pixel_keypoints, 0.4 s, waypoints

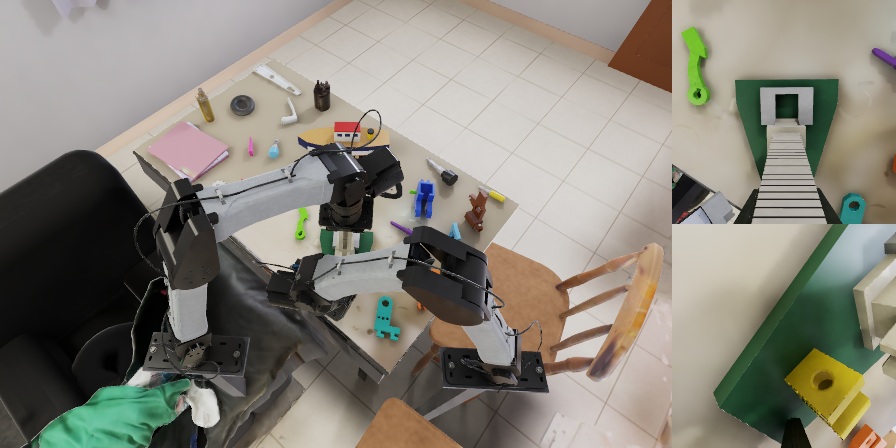R 29 146 890, 33 4 94, 47 -87 -13, 0. L 21 -1 828, 2 28 96, 100 7 -4, 28. Camera 857, -1 -53 -85

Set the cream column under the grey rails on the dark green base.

R496611511513608508516597509 L510470500515499501506497500
